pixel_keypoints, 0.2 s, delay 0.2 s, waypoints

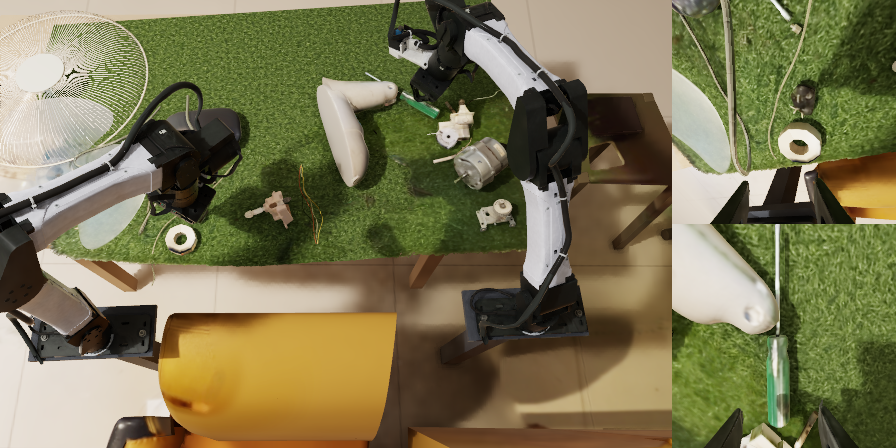R 181 -278 1126, -20 18 96, 57 -78 26, 48. L -278 -35 986, -24 21 95, 86 51 11, 41. Camera 1036, 1 -34 -94

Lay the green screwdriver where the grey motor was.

R611263511580320509596289509 L343444500362484500329457500
